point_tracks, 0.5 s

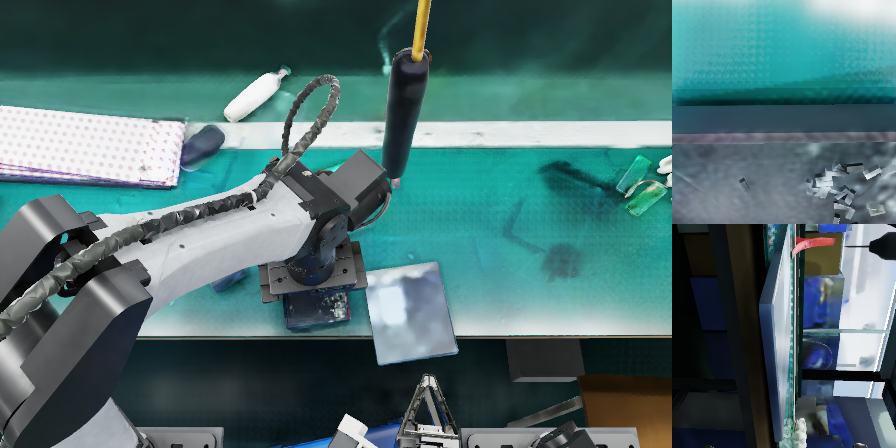R 111 205 683, 9 -88 46, 0 -46 -89, 58. L -29 81 727, 0 41 91, 99 -13 6, 85. Camera 720, -1 -40 -92
0: (424.4, 498.0, 0.628)
1: (421.5, 395.9, 0.717)
2: (430.5, 383.5, 0.648)
10: (309.6, 253.2, 0.617)
11: (352.9, 280.3, 0.730)
12: (273.9, 291.3, 0.724)

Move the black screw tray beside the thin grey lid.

0: (424.4, 498.1, 0.627)
1: (421.5, 395.8, 0.717)
2: (430.4, 383.6, 0.649)
10: (308.2, 254.8, 0.623)
11: (336.5, 283.3, 0.735)
12: (289.0, 290.1, 0.731)
